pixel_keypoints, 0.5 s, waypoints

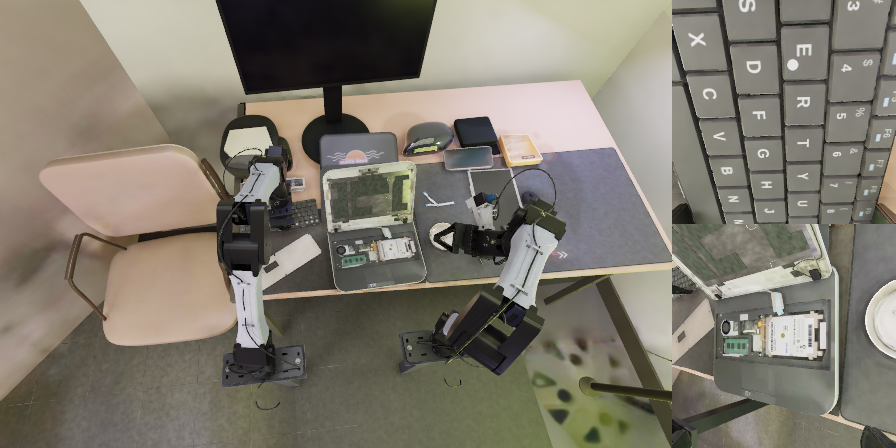R 277 42 861, -59 0 81, 79 17 58, 92. L -158 -28 1086, 4 46 89, -14 -88 46, 90. Camera 968, -2 -46 -89

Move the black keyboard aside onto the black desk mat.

R660529500 L442456503447468501450509505
